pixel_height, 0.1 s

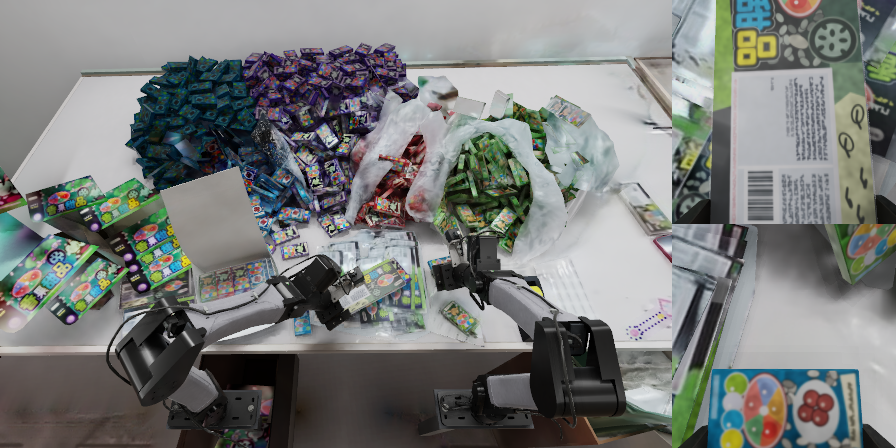R 282 868 426, -14 83 55, 97 1 24, 80. L -13 856 338, 45 85 28, 46 5 -89, 86. Camera 917, -2 83 56, 100 3 0

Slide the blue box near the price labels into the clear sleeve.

R440265058501449501496 L339300060500500500489
